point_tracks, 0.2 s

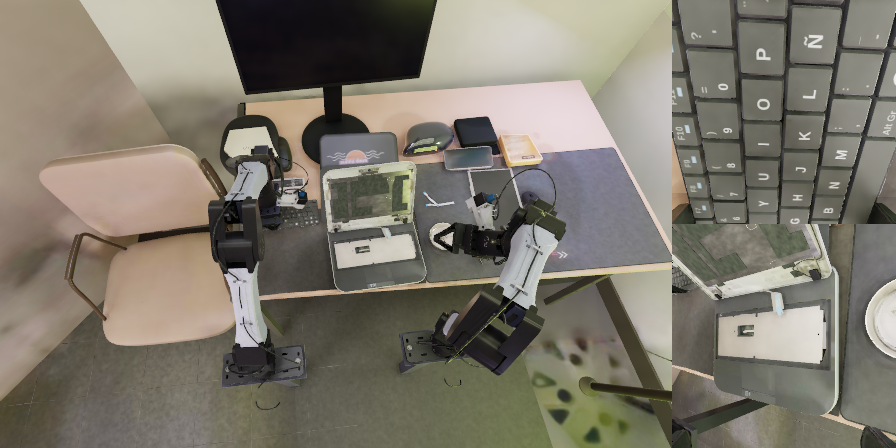R 277 42 861, -59 0 81, 79 17 58, 92. L -196 -28 1091, 1 48 88, 16 87 -47, 90. Camera 968, -2 -46 -89
0: (497.7, 243.5, 0.764)
1: (435.7, 237.8, 0.828)
2: (463.8, 244.5, 0.893)
10: (265.2, 193.5, 0.986)
11: (273.8, 230.6, 1.065)
12: (271.2, 200.1, 1.117)

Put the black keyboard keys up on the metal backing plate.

10: (258.3, 192.3, 0.926)
11: (267.9, 229.5, 1.010)
12: (265.6, 200.3, 1.055)
